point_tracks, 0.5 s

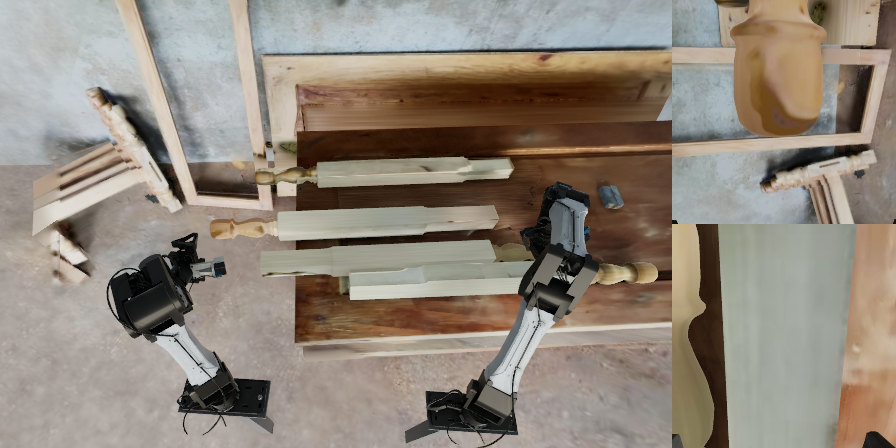R 570 102 1032, 18 67 72, 6 73 -69, 85. L -405 73 1065, 11 -57 81, -1 82 58, 94. Camera 999, 2 -56 -83
0: (546.9, 232.4, 0.946)
1: (529.1, 245.6, 1.069)
2: (545.5, 275.1, 0.996)
10: (178.6, 277.4, 0.968)
11: (201.6, 263.6, 1.098)
12: (193.2, 233.4, 1.032)

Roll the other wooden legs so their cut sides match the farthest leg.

0: (546.7, 232.9, 0.948)
1: (529.4, 247.1, 1.069)
2: (545.5, 276.0, 0.996)
10: (178.6, 277.4, 0.968)
11: (201.6, 263.7, 1.098)
12: (193.2, 233.3, 1.032)
